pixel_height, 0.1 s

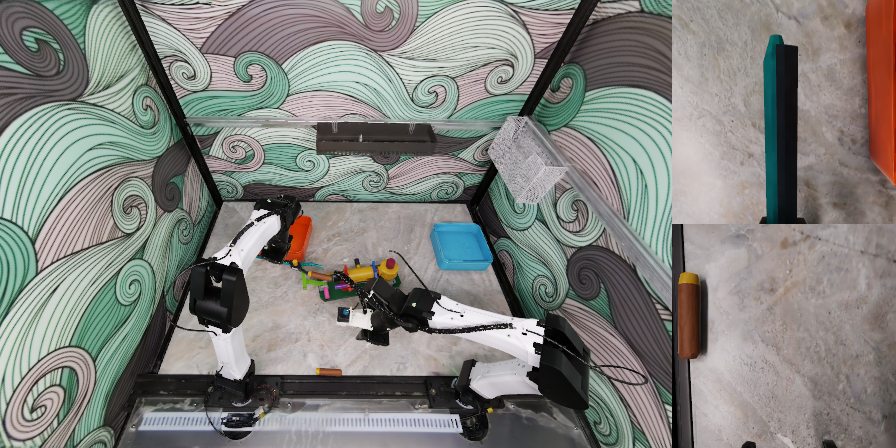R 71 777 265, -49 87 4, 7 0 100, 31. L -185 741 478, -20 98 6, 27 0 96, 12. Camera 887, 0 76 65, 100 -1 0

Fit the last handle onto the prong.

R354341091500501501501 L276260146500500500488
